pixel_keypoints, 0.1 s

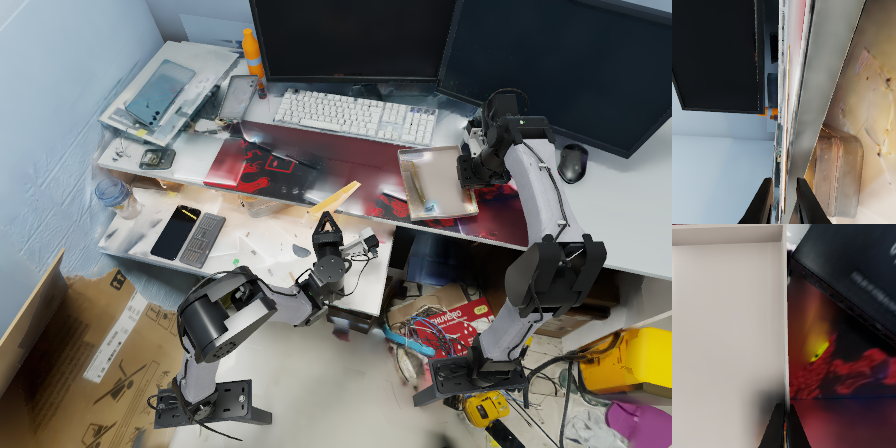R 309 -96 879, -1 23 97, 100 -8 3, 2. L -21 -13 908, -6 -87 49, 8 48 87, 18. Camera 936, -2 -49 -87

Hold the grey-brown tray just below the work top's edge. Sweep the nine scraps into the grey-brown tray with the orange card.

R654408500629439500637438500 L495558499493492490492485507
